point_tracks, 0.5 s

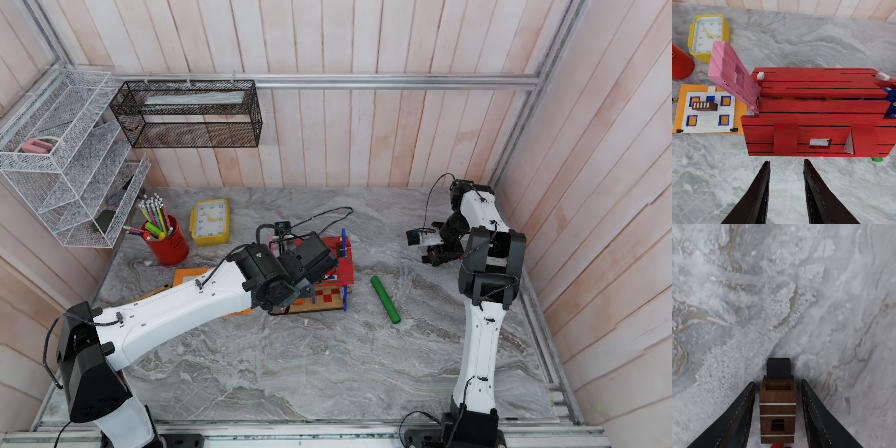R 274 90 1039, -26 63 73, -9 -77 63, 45. L -98 116 783, -6 6 100, 99 -9 7, 35. Camera 877, 0 -64 -77
0: (454.8, 229.4, 0.951)
1: (436.7, 265.7, 1.018)
2: (430.9, 246.7, 1.059)
10: (285.6, 284.6, 0.664)
11: (302.8, 277.5, 0.785)
12: (276.8, 280.1, 0.782)

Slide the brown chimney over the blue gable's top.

0: (452.7, 229.7, 0.951)
1: (434.7, 265.9, 1.019)
2: (429.0, 246.9, 1.060)
10: (285.6, 284.6, 0.664)
11: (302.6, 277.5, 0.785)
12: (276.9, 280.1, 0.782)
